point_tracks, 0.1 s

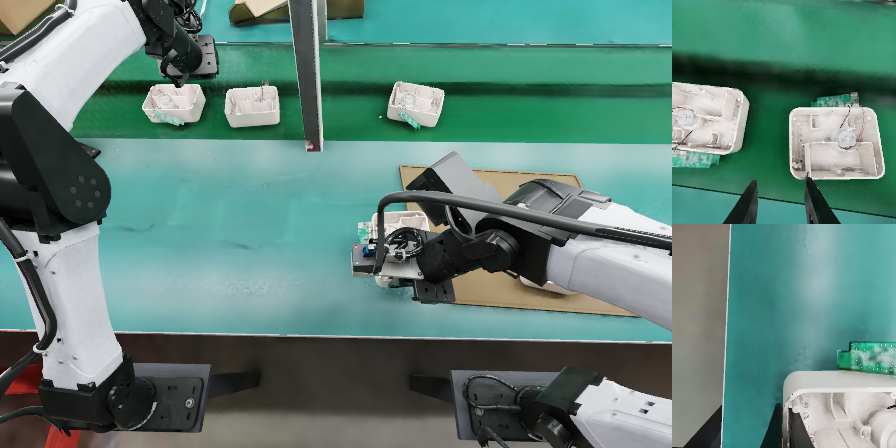R 94 92 476, -41 43 81, -3 -89 45, 3. L -273 -312 614, -7 -17 98, 99 -10 6, 30. Camera 552, -1 -43 -90
0: (448.2, 256.3, 0.379)
1: (395.6, 288.8, 0.471)
2: (393.8, 274.7, 0.481)
10: (177.3, 48.7, 0.496)
11: (215.9, 71.9, 0.615)
12: (191.3, 73.7, 0.613)

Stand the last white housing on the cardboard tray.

0: (472.1, 258.4, 0.380)
1: (413.6, 288.8, 0.472)
2: (411.5, 276.5, 0.480)
10: (177.3, 48.7, 0.496)
11: (216.0, 71.9, 0.615)
12: (191.2, 73.7, 0.613)
